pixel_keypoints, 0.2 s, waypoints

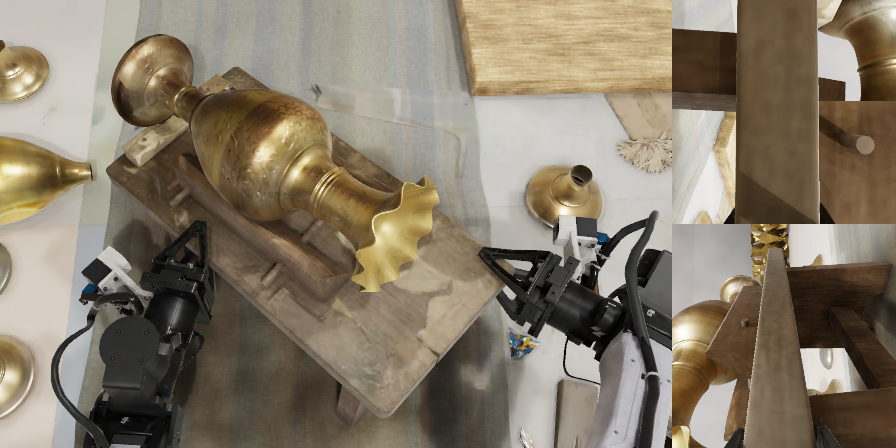R 178 45 797, -82 -47 33, 5 51 86, 31. L -162 17 817, 22 -85 47, -1 -49 -87, 31. Camera 970, 3 -45 -89

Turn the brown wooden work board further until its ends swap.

R744659489650570508648583474 L330664499363521517366533484
